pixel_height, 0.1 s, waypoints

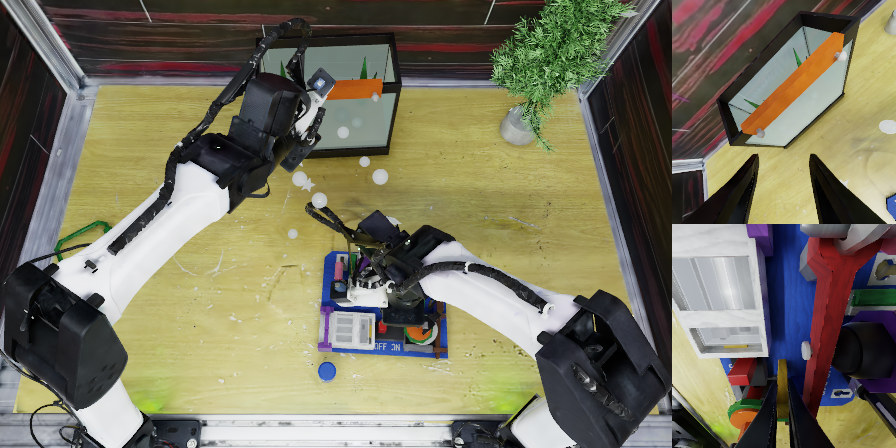R 115 811 213, 0 100 -1, 5 1 100, 10. L -63 627 470, 19 61 77, 75 42 -51, 50. Camera 857, 1 91 42, 100 -1 0

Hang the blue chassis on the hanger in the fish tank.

R403301098501500500490 L278121262472482468499
